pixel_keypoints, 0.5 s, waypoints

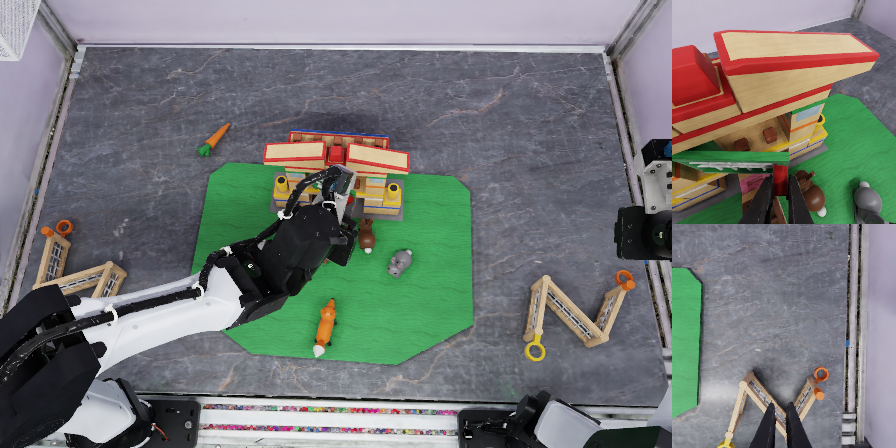R 402 9 707, 3 -3 100, 100 1 -3, 9. L 15 -27 803, 44 -51 74, 87 44 -22, 11. Camera 863, -2 -38 -93

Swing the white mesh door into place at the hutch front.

R843517500779510500796510500 L454535501510493494497478495
